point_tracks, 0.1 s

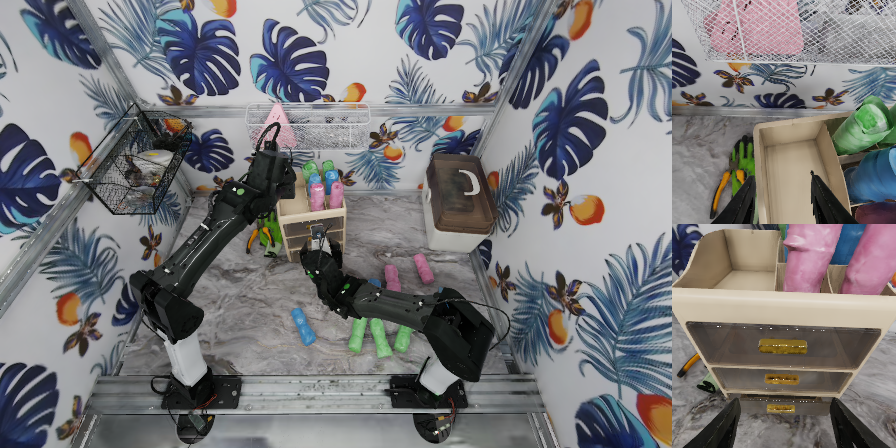R -51 57 824, -18 -56 81, 98 -17 10, 67. L -159 -124 804, 0 -34 94, 100 -4 -1, 42. Camera 886, 0 -62 -78
0: (324.8, 272.0, 0.727)
1: (303.8, 246.2, 0.820)
2: (333.2, 240.8, 0.829)
10: (271.6, 190.4, 0.691)
11: (291.4, 180.3, 0.804)
12: (269.7, 181.2, 0.804)

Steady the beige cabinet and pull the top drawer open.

0: (322.9, 270.4, 0.721)
1: (302.6, 243.7, 0.814)
2: (332.7, 239.1, 0.822)
10: (270.6, 189.2, 0.694)
11: (286.4, 180.7, 0.811)
12: (264.1, 182.8, 0.805)
